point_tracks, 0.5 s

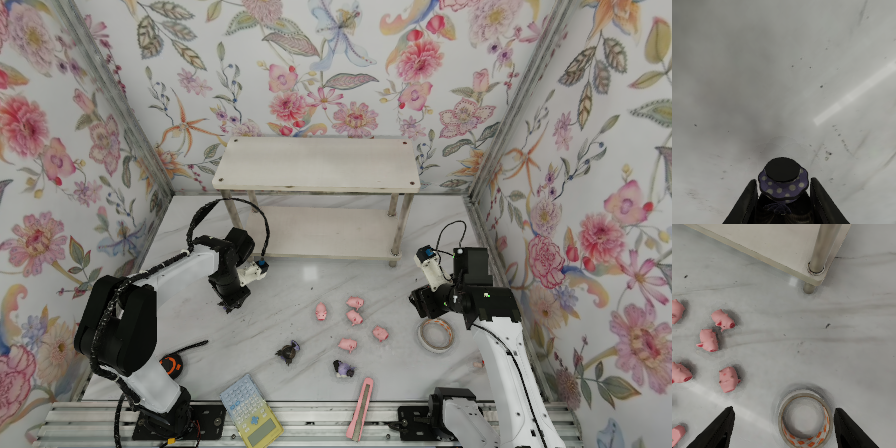R 215 167 775, -23 14 96, 91 -32 27, 69. L -283 211 896, -9 62 78, 69 60 -40, 38. Camera 876, 0 -64 -77
0: (454.6, 297.4, 0.659)
1: (409.5, 300.5, 0.763)
2: (440.6, 286.5, 0.786)
10: (226.7, 279.1, 0.802)
11: (240.2, 307.5, 0.884)
12: (228.4, 292.8, 0.907)

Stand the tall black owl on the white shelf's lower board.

0: (454.6, 297.3, 0.659)
1: (409.3, 300.6, 0.763)
2: (440.8, 286.4, 0.786)
10: (225.0, 278.4, 0.792)
11: (237.9, 306.9, 0.874)
12: (227.0, 293.4, 0.895)
